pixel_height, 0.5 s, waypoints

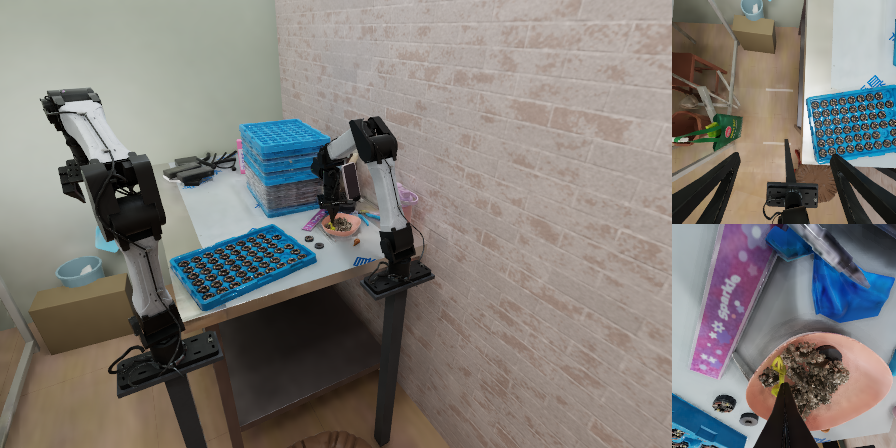R -14 613 1162, 0 100 1, 99 0 16, 0. L -535 339 776, -22 88 41, 87 -1 50, 95. Camera 652, 0 48 88, 100 0 0

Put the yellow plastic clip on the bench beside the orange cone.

R332223029498501499511 L107193313
